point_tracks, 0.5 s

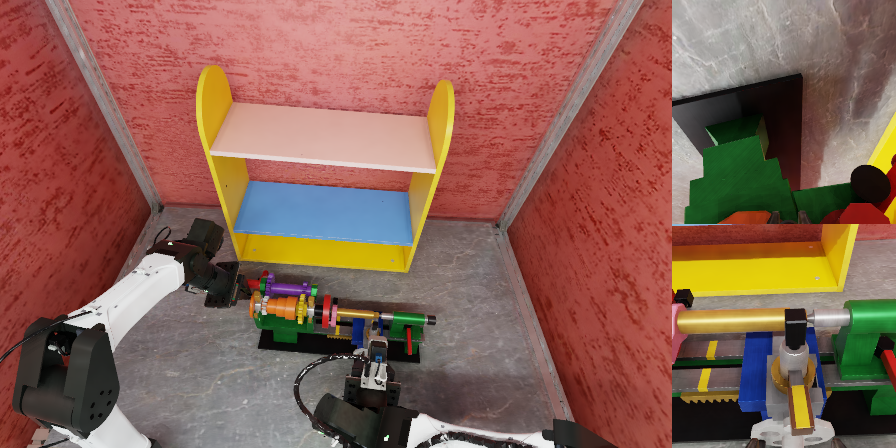R 75 280 734, 10 -44 89, 99 10 -6, 34. L -214 170 837, 42 46 79, 11 -88 45, 9. Camera 882, 3 -66 -75
0: (371.1, 411.1, 0.626)
1: (358.9, 356.9, 0.735)
2: (384.9, 360.2, 0.732)
10: (210.9, 278.7, 0.743)
11: (247.5, 289.5, 0.844)
12: (244.6, 301.6, 0.831)

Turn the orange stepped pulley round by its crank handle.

0: (371.2, 411.1, 0.626)
1: (359.0, 356.9, 0.735)
2: (385.0, 360.2, 0.732)
10: (206.3, 276.3, 0.715)
11: (244.4, 290.1, 0.813)
12: (242.3, 298.5, 0.804)
